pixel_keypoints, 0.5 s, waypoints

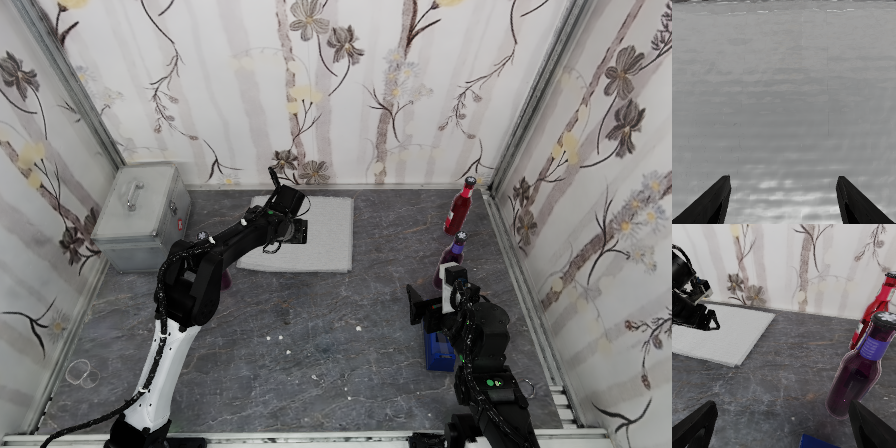R 201 129 798, -25 -57 78, 97 -19 17, 94. L -139 25 1095, 1 10 99, 100 2 -1, 77. Camera 891, 1 -63 -78

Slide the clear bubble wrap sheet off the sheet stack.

R624659500 L447548452471558456433556455
